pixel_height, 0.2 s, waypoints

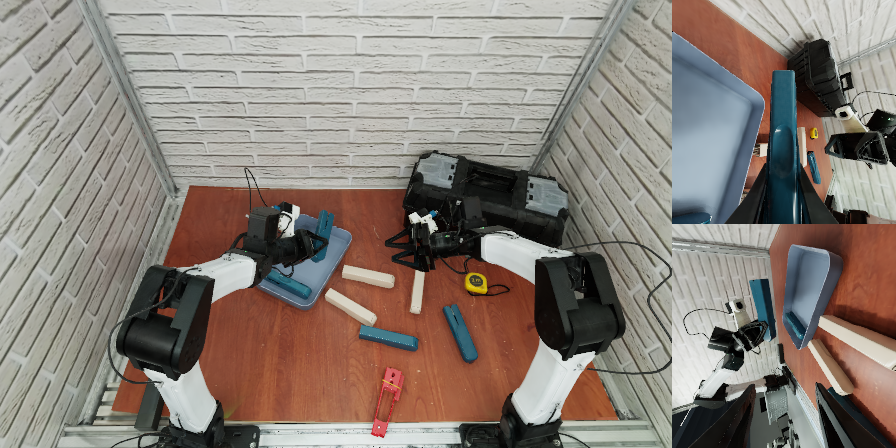R 146 712 515, -94 34 10, 34 94 -6, 60. L -32 733 550, 73 46 51, 60 -78 -16, 25. Camera 877, 1 77 64, 100 -1 0

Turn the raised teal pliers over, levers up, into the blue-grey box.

R410270139490488470501 L311251105506511546475
